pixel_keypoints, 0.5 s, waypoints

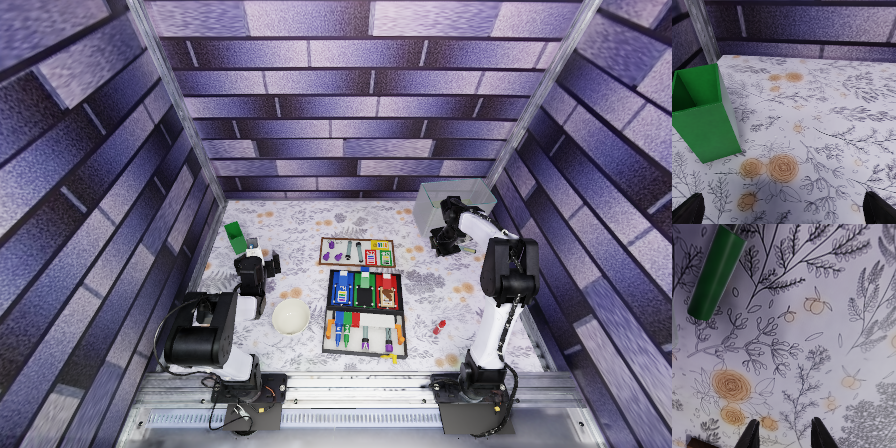R 369 100 997, -3 51 86, 27 83 -48, 30. L -264 107 937, -18 -49 86, 98 -10 14, 94. Camera 886, 0 -65 -76

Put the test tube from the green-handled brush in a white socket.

R637513508625524510625539520 L421580500
